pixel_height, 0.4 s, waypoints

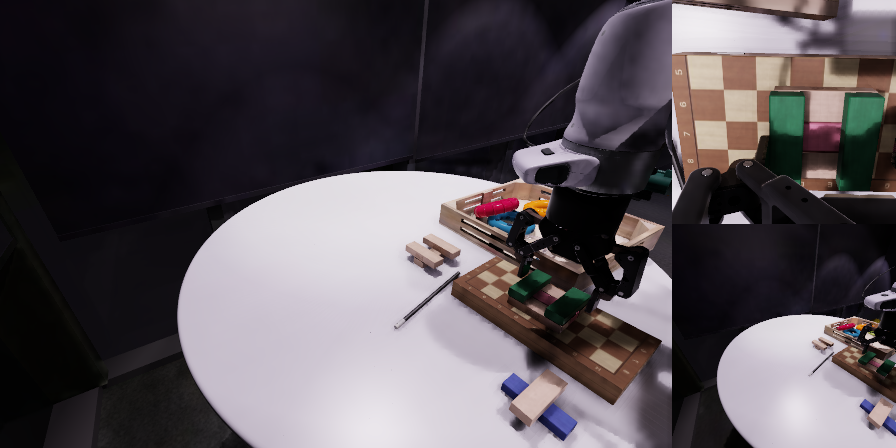R 297 325 353, 0 100 -1, 55 -1 -83, 88. Camera 387, -2 49 87, 100 4 0

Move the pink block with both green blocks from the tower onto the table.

R547300043500500500500
